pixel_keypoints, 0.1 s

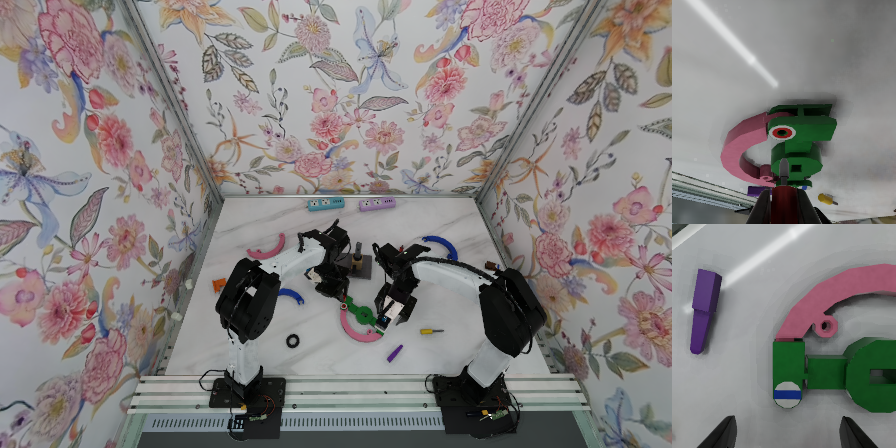R 159 278 845, -20 81 55, -83 -44 35, 58. L 19 226 869, 34 75 56, 56 -64 52, 13. Camera 892, 0 -63 -77

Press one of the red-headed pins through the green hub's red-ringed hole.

R565596500565649498540625502 L492574506508607502504615509
